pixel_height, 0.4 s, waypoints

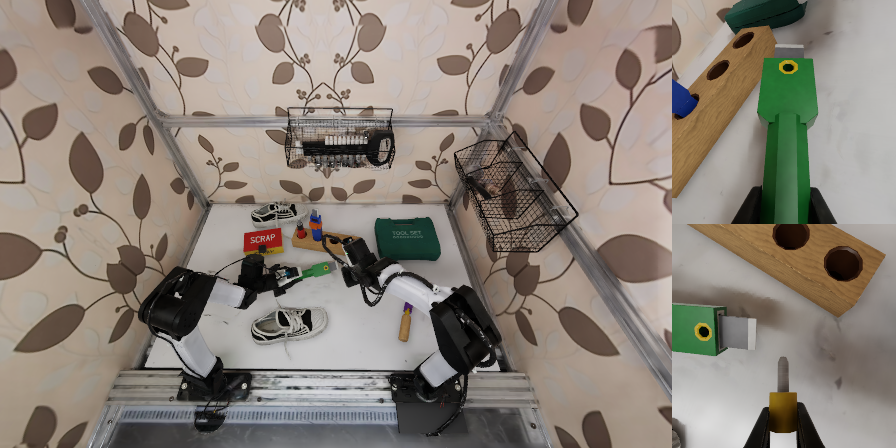R 44 812 453, -22 84 50, 93 2 37, 17. L -148 858 461, 76 48 44, 28 38 -88, 28. Camera 912, -1 77 63, 100 1 0

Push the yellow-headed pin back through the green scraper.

R339274113458517483483 L299270055543509513472
